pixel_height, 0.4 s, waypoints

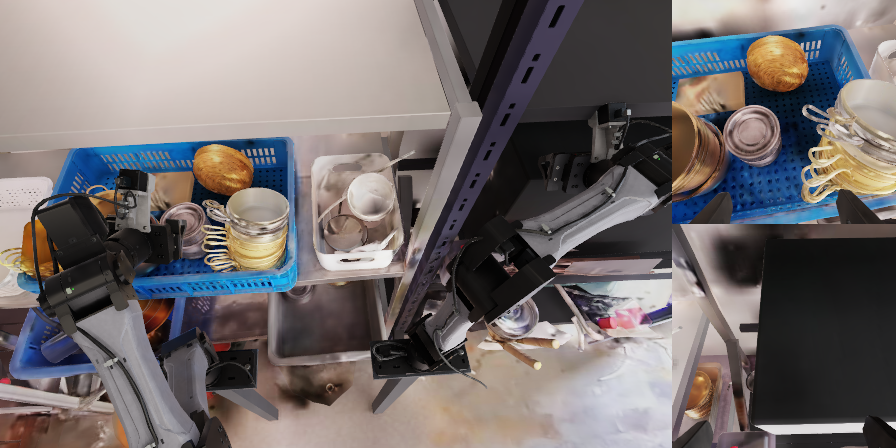R 438 534 475, -4 54 84, 100 -1 6, 92. L -306 557 349, 4 61 79, 100 3 -7, 65. Camera 1307, 0 85 53, 100 0 0

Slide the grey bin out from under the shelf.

L217251690461534515499
